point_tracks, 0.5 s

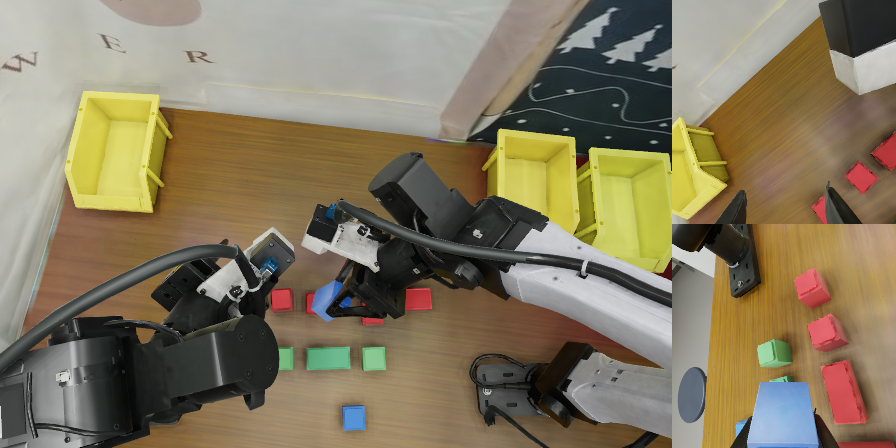R 2 96 604, -70 47 54, 16 -63 76, 31. L -111 44 538, 20 -50 85, 69 68 24, 46. Camera 728, 1 -27 -96
0: (411.2, 258.3, 0.539)
1: (334.1, 314.5, 0.584)
2: (340.4, 284.5, 0.623)
10: (189.7, 336.0, 0.436)
11: (259.2, 281.2, 0.545)
12: (216.2, 243.0, 0.530)

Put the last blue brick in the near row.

0: (375.8, 318.1, 0.491)
1: (319.9, 354.0, 0.576)
2: (322.8, 338.5, 0.587)
10: (132.8, 298.1, 0.426)
11: (218.4, 273.5, 0.540)
12: (171.6, 239.7, 0.540)
